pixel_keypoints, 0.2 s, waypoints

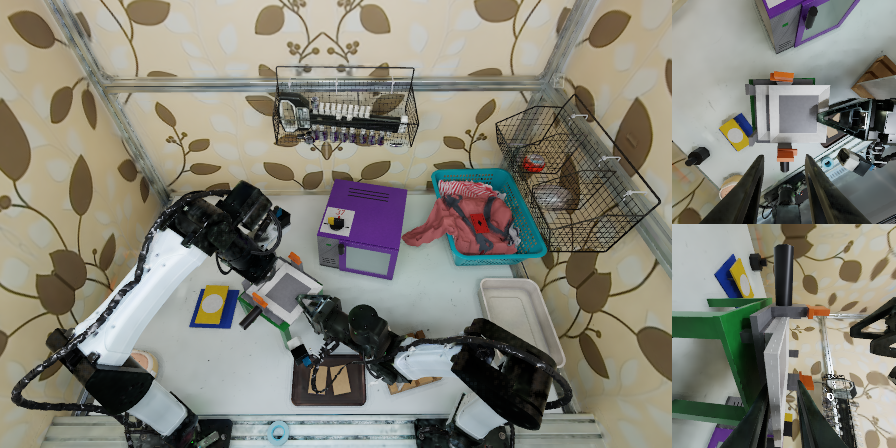R -77 180 807, -81 -37 46, -10 -68 -73, 25. L -153 96 737, 18 42 89, 80 46 -38, 40. Camera 907, -1 -63 -78

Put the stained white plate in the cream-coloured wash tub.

R509656500469623497465610503 L403538500438579500417557500
